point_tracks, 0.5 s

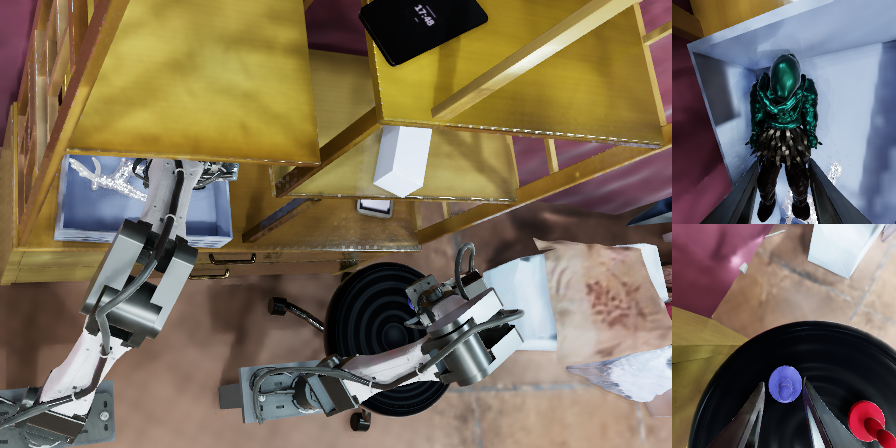R 187 157 1520, -2 -1 100, 50 87 2, 37. L -295 -101 1235, -29 2 96, -12 99 -6, 47. Camera 1217, 46 -25 -85
0: (433.0, 305.3, 1.400)
1: (417.4, 286.5, 1.519)
2: (430.7, 309.6, 1.521)
10: (169.2, 157.4, 1.120)
11: (162.2, 184.3, 1.233)
12: (167.3, 146.1, 1.237)

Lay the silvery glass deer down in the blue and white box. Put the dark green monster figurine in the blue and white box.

0: (433.0, 305.3, 1.400)
1: (417.5, 286.8, 1.519)
2: (430.6, 309.4, 1.521)
10: (168.5, 158.1, 1.121)
11: (161.6, 183.6, 1.234)
12: (166.2, 148.8, 1.238)
